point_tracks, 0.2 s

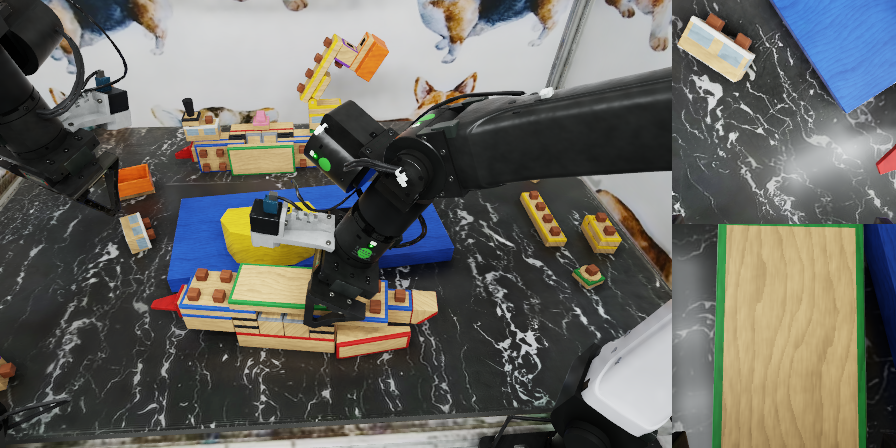R -22 80 526, -48 63 61, 7 -66 74, 87. L -309 -36 533, 11 60 79, 89 30 -34, 83. Camera 505, 0 -74 -67
0: (369.4, 227.7, 0.453)
1: (313.0, 326.0, 0.486)
2: (321.7, 257.6, 0.566)
10: (19.8, 118.0, 0.438)
11: (116.1, 206.6, 0.516)
12: (58.7, 183.9, 0.551)

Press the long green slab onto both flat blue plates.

0: (365.8, 230.8, 0.458)
1: (311.3, 327.7, 0.493)
2: (321.5, 258.9, 0.573)
10: (20.2, 118.2, 0.439)
11: (116.6, 207.0, 0.516)
12: (58.6, 184.0, 0.551)
